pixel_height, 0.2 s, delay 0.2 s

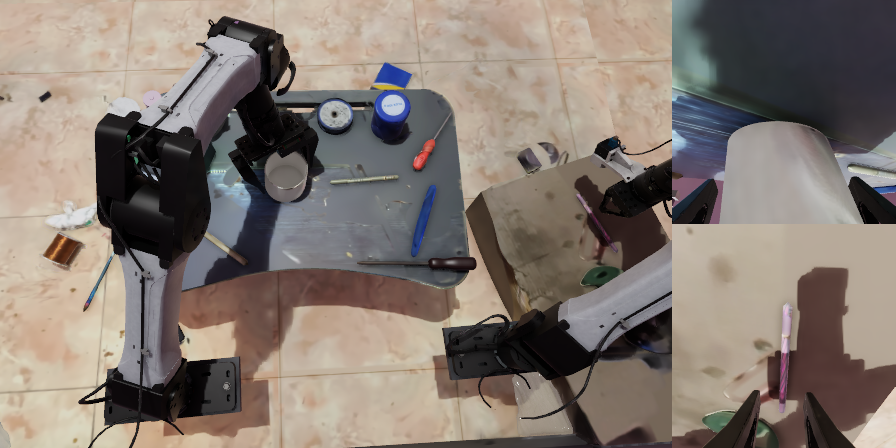R 590 770 250, 0 100 -2, 89 1 46, 33. L -71 671 270, 23 89 -39, 84 1 54, 94. Camera 966, 3 97 26, 100 -3 0

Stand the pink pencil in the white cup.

R603209167500500500499 L285168316507500505501
